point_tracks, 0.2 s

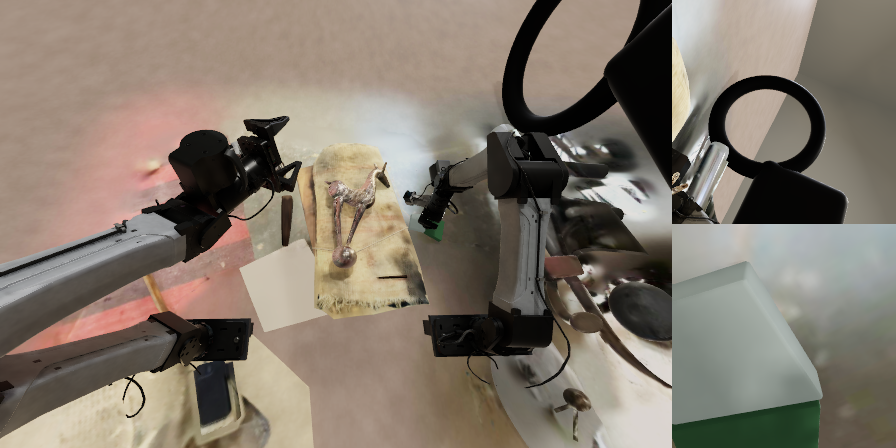R 360 -29 871, 17 39 91, 52 -82 25, 94. L -93 -162 469, 53 -66 53, -13 -68 -72, 95. Camera 857, 0 -35 -93
0: (438.9, 201.2, 0.762)
1: (425.2, 228.9, 0.857)
2: (437.7, 204.3, 0.885)
10: (246.4, 176.8, 0.405)
11: (281.6, 115.4, 0.428)
12: (296.9, 168.3, 0.511)

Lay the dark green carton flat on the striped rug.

0: (438.8, 205.3, 0.764)
1: (425.0, 234.0, 0.852)
2: (436.9, 209.8, 0.888)
10: (246.4, 176.7, 0.405)
11: (281.6, 115.2, 0.428)
12: (296.9, 168.3, 0.510)
